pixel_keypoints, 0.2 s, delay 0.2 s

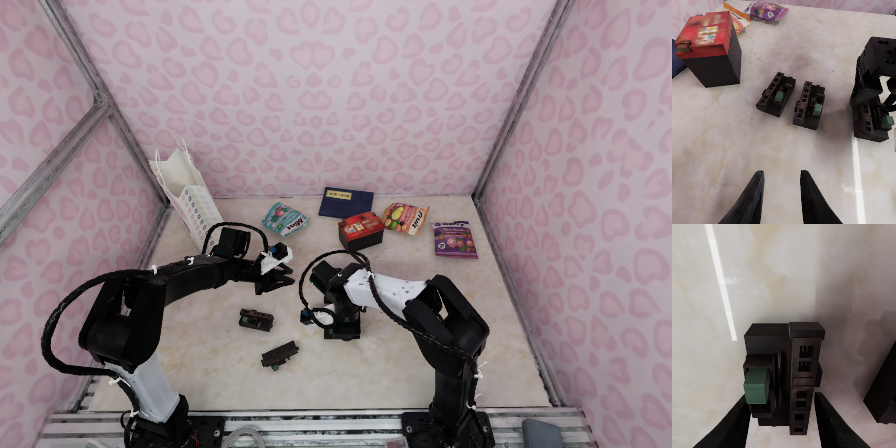R 28 280 882, 1 64 76, -1 -76 64, 52. L -131 146 912, 82 21 53, 22 73 -64, 31. Camera 880, -1 -65 -76

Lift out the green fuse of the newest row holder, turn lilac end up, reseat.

R520619508505669498504636495 L412569500454592497452565503
